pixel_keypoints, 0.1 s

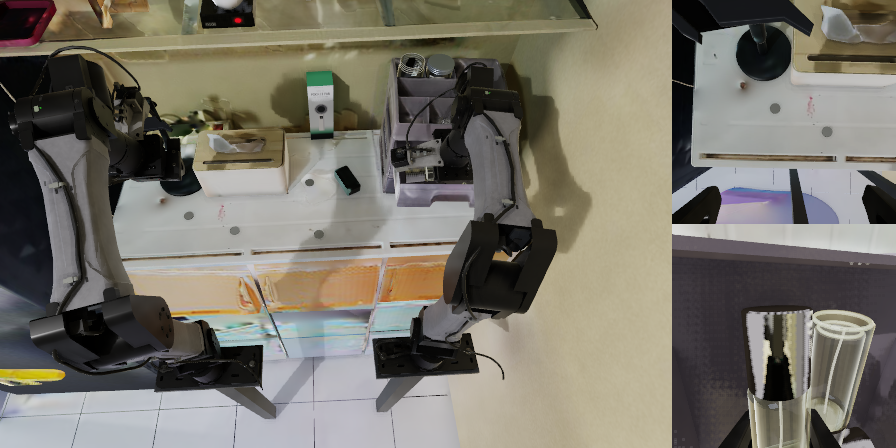R 213 -108 795, -4 23 97, -4 -97 23, 33. L -319 -94 676, -2 9 100, 100 -8 3, 92. Camera 779, 0 -52 -85

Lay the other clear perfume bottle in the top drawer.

R625384483604431491602398484 L281392500
